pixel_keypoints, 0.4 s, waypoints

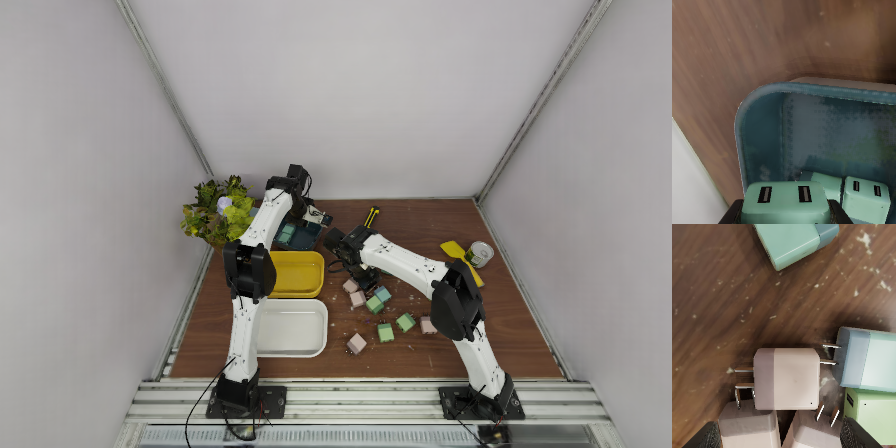R 93 173 796, 24 46 85, 61 61 -50, 65. L -107 -15 893, 16 35 92, -37 89 -27, 40. Camera 799, -2 -64 -77

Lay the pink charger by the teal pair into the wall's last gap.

R521563507519568502534593509 L461472493469501498473486491
